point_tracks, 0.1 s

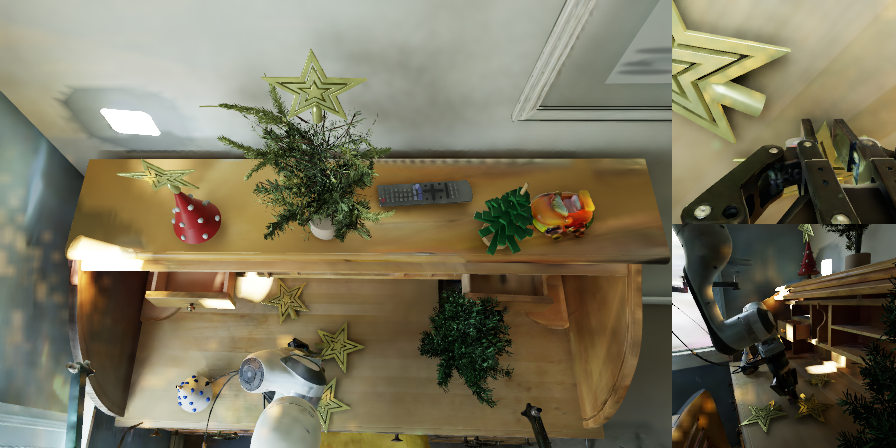R -49 365 1372, 38 16 91, -57 -73 37, 16. Camera 1413, -4 -42 -91
0: (298.1, 363.2, 1.262)
1: (321.6, 365.0, 1.365)
2: (314.1, 353.8, 1.379)

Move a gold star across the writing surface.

0: (298.2, 364.2, 1.259)
1: (320.2, 363.8, 1.365)
2: (316.0, 357.5, 1.372)
